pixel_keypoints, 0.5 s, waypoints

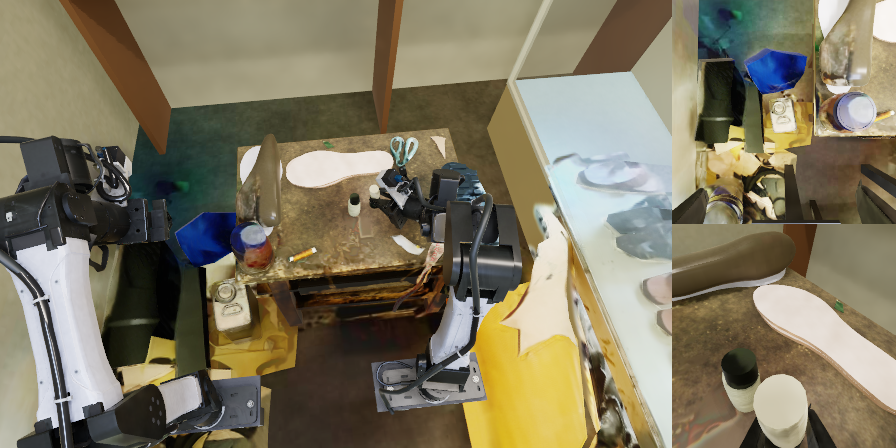R 100 -67 977, -75 -30 60, 54 -79 29, 25. L -333 1 676, -2 2 100, 100 -10 2, 92. Camera 896, -2 -48 -88

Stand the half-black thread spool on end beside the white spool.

R579483509532474505539456504 L264498500
